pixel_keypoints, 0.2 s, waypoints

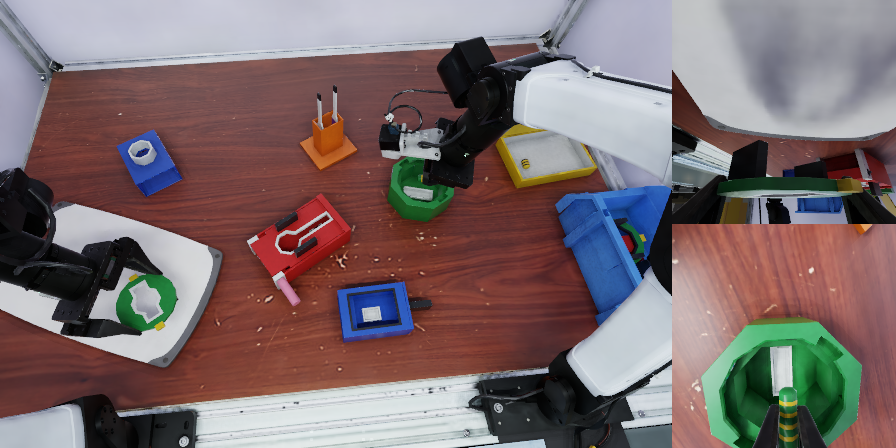R 160 -82 658, -21 32 92, 20 -91 36, 11. L -276 109 550, 49 44 75, 13 -89 44, 82. Camera 617, 0 -44 -90

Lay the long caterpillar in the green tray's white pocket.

R627373498586436499588416496 L221569500319567497296664502
